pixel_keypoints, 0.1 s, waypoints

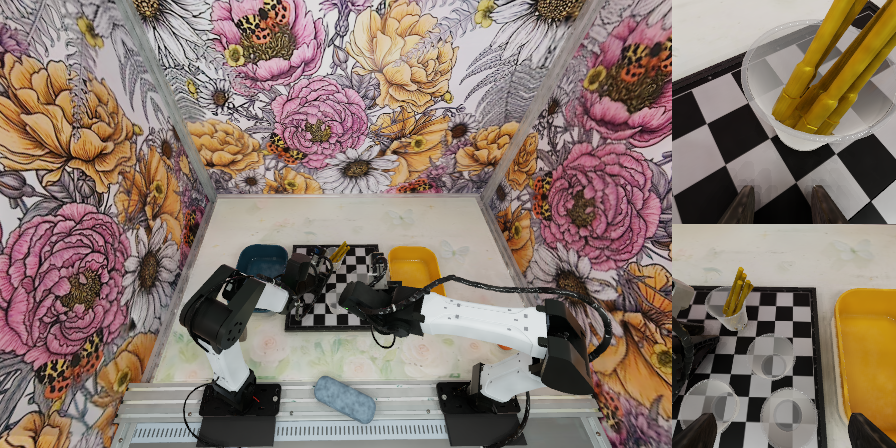R 96 165 768, -4 -18 98, 100 -3 3, 83. L -50 164 961, 42 -11 90, 85 39 -35, 35. Camera 879, 1 -64 -77

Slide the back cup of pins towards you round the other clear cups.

R544622501516593501557591501 L466589500491576502479568498
